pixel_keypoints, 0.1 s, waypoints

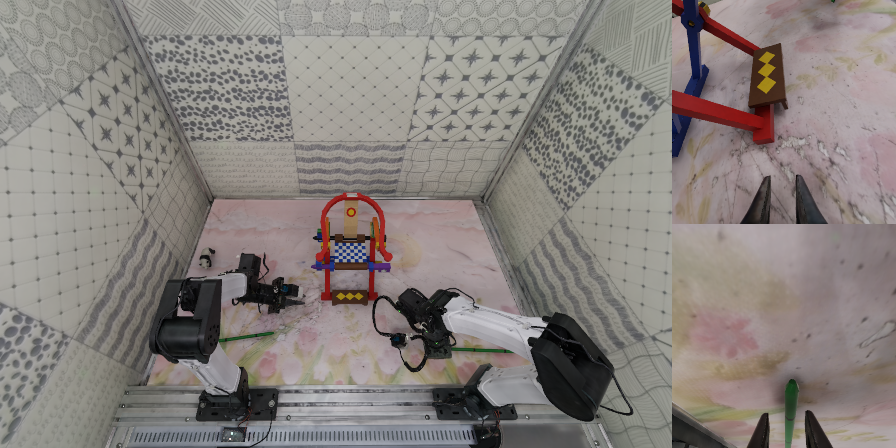R 286 350 818, 27 62 73, 4 -77 64, 26. L -109 231 881, 85 27 45, -6 90 -43, 18. Camera 881, 0 -64 -77

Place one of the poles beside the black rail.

R600661507601693511598673504 L427603499464624497465601501
